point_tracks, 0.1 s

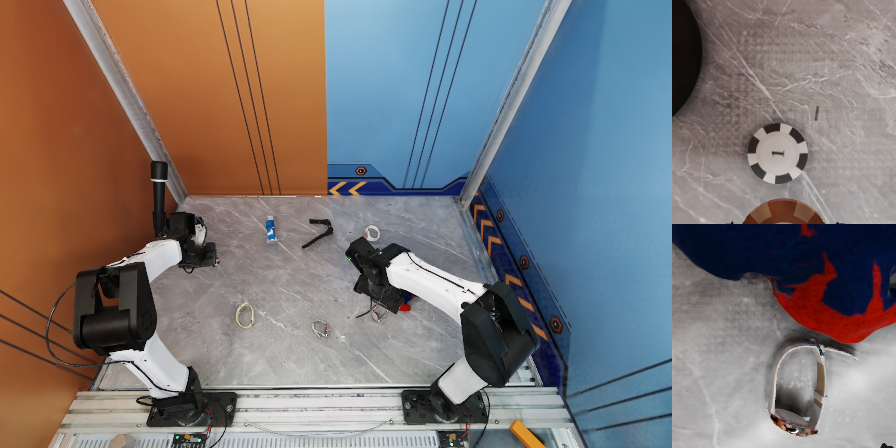R 122 205 831, 11 48 87, 85 40 -34, 86. L -410 109 938, -8 22 97, 99 -12 11, 38. Camera 855, 1 -66 -75
0: (380.1, 283.8, 0.726)
1: (362.9, 288.0, 0.848)
2: (396.7, 306.2, 0.813)
10: (191.9, 253.7, 0.821)
11: (216.3, 257.0, 0.941)
12: (197.5, 259.3, 0.934)

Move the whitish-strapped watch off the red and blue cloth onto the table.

0: (379.9, 288.3, 0.718)
1: (363.4, 292.3, 0.840)
2: (396.9, 312.8, 0.800)
10: (192.0, 253.7, 0.821)
11: (214.6, 257.2, 0.940)
12: (199.3, 259.1, 0.935)
